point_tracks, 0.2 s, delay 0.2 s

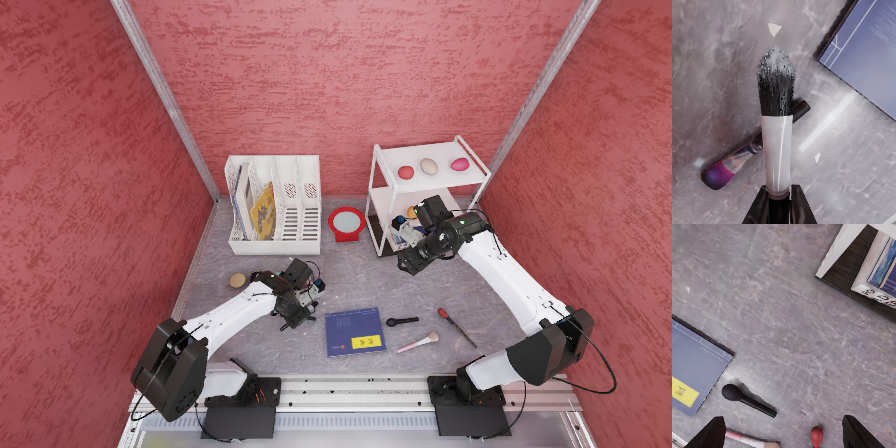R 211 102 777, -23 38 90, 76 -50 41, 68. L -114 280 826, 14 55 82, 64 58 -50, 12. Camera 884, 0 -63 -78
0: (432.1, 246.6, 0.669)
1: (399.1, 268.1, 0.759)
2: (419.0, 251.1, 0.794)
10: (287.4, 303.3, 0.727)
11: (301.7, 319.5, 0.817)
12: (295.6, 311.5, 0.834)

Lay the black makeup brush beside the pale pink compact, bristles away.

10: (316.8, 265.4, 0.804)
11: (322.8, 277.9, 0.909)
12: (316.9, 277.7, 0.910)
